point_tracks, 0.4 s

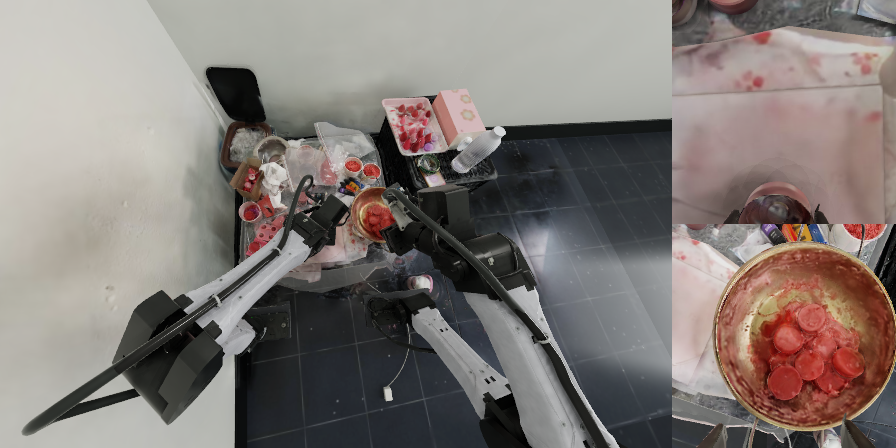R 147 6 495, -22 -18 96, 86 -49 11, 60. L -53 29 617, 0 1 100, 100 4 0, 36. Camera 654, 5 -29 -96
0: (422.8, 237.8, 0.380)
1: (379.6, 234.0, 0.491)
2: (405.1, 218.9, 0.499)
10: (316.1, 234.3, 0.497)
11: (328.4, 233.2, 0.617)
12: (311.1, 232.5, 0.617)

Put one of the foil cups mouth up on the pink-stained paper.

0: (428.6, 234.7, 0.373)
1: (381.5, 231.0, 0.480)
2: (407.9, 217.8, 0.494)
10: (316.2, 237.6, 0.512)
11: (326.6, 234.4, 0.633)
12: (311.1, 233.2, 0.631)
